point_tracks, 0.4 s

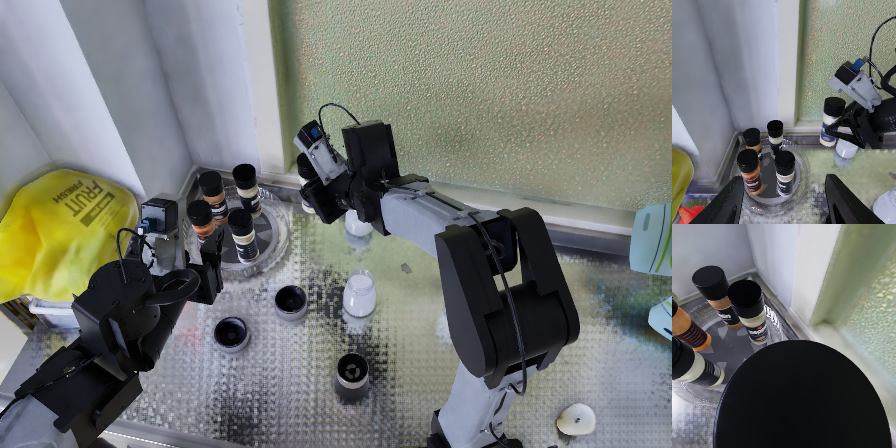R -37 -61 871, -55 -10 83, 72 -56 41, 37. L -182 9 679, 19 -68 71, 98 16 -11, 59. Camera 805, 0 -60 -80
0: (355.6, 191.3, 0.771)
1: (301.3, 197.0, 0.859)
2: (326.4, 178.9, 0.883)
10: (157.8, 303.3, 0.594)
11: (226.2, 235.9, 0.675)
12: (168.8, 226.4, 0.683)

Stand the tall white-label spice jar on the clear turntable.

0: (323.9, 189.0, 0.818)
1: (273.0, 199.1, 0.897)
2: (279.2, 191.5, 0.908)
10: (157.8, 303.5, 0.594)
11: (226.3, 236.0, 0.675)
12: (168.6, 226.5, 0.683)
